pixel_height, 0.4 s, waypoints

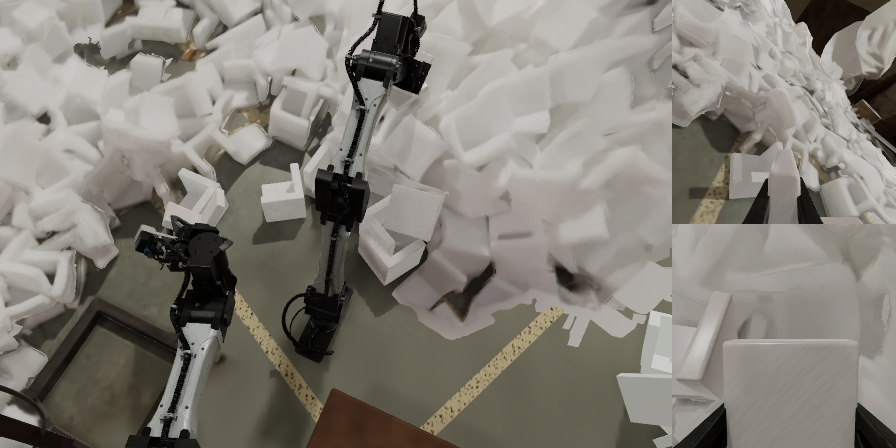R 160 775 821, 41 64 65, 85 0 -53, 81. L -326 816 440, -64 16 76, 53 -62 57, 16. Camera 1133, 0 88 47, 100 0 0

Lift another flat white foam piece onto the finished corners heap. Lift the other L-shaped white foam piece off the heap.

R406081334488502502458 L174225315499500500484
